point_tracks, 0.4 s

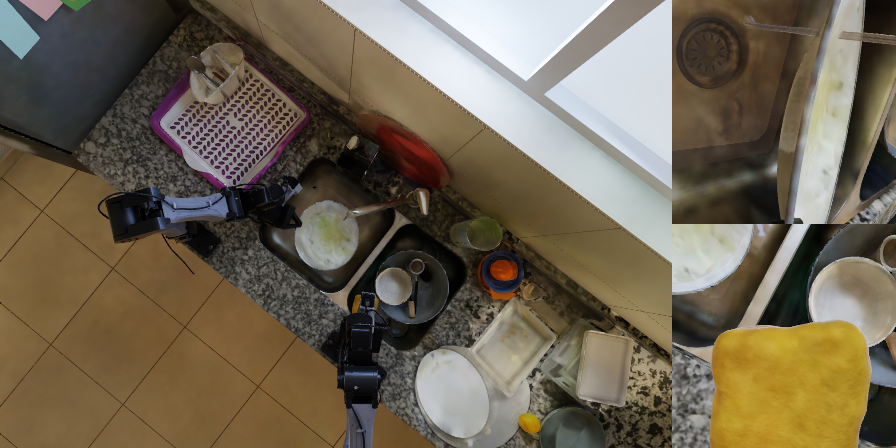R 67 244 1137, 11 -30 95, 98 17 -6, 49. L -112 -2 1296, 65 31 69, 68 16 -71, 3. Camera 1473, 0 -7 -100
0: (359.6, 346.1, 1.023)
1: (348.9, 317.1, 1.139)
2: (375.7, 322.1, 1.135)
10: (266.3, 209.7, 1.213)
11: (299.9, 224.0, 1.288)
12: (295.1, 222.8, 1.304)

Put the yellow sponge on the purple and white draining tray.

0: (358.9, 343.2, 1.022)
1: (353.5, 312.5, 1.133)
2: (364.7, 313.8, 1.133)
10: (283.1, 212.8, 1.235)
11: (314.3, 223.7, 1.317)
12: (309.7, 222.6, 1.331)
